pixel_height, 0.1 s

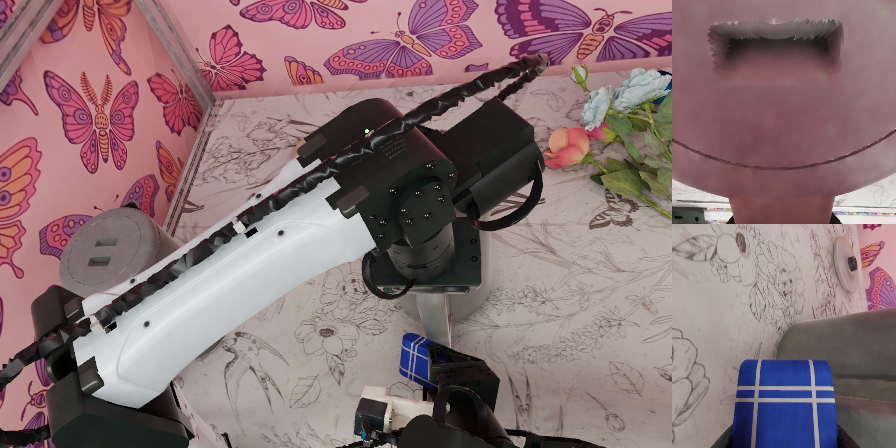R -24 607 173, -31 54 78, 23 -75 62, 51. L -13 485 237, 3 98 19, 99 0 -11, 34. Camera 700, -20 82 54, 97 23 0

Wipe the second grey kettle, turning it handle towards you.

R456370041483515504459 L423286215494500503466
